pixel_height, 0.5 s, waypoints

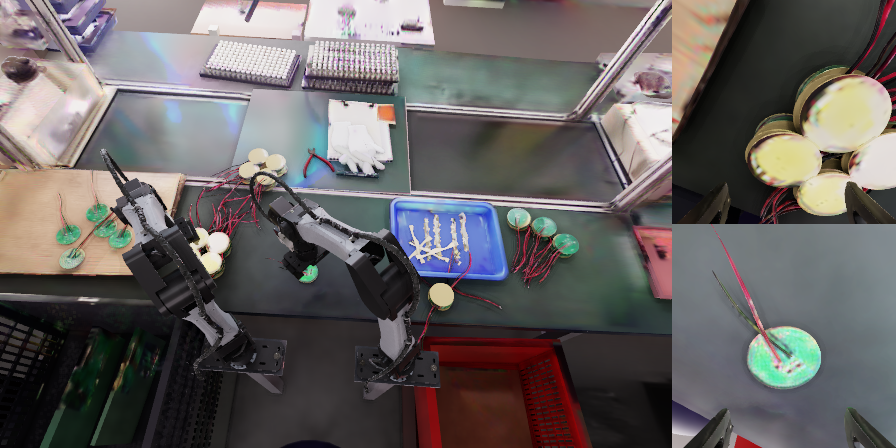R -54 905 391, 2 100 -2, 71 0 71, 74. L -391 880 427, 1 100 7, 84 -5 54, 75. Camera 964, 2 87 50, 100 -2 0

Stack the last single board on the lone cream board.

R306271013503463505501 L174241147491500500501
